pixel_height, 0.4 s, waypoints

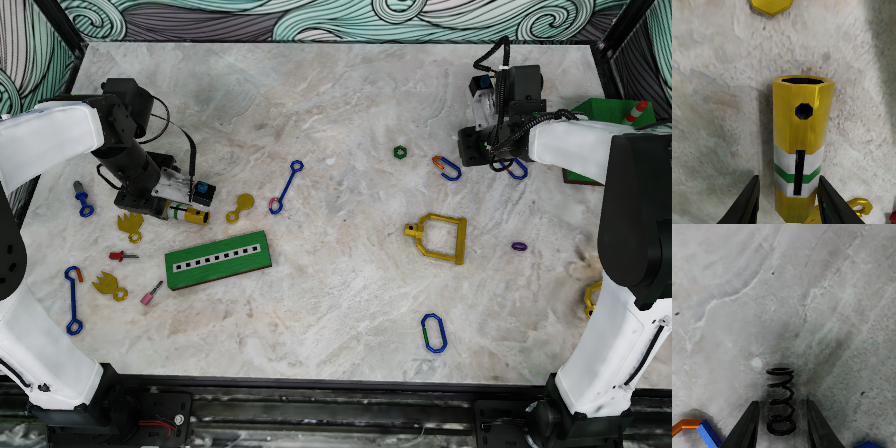R 246 682 477, -10 86 50, 98 0 20, 33. L -311 674 355, 3 100 1, -21 2 -98, 41. Camera 698, -2 91 42, 100 2 0

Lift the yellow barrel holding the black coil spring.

R472149013499500500499 L170209020497499498501
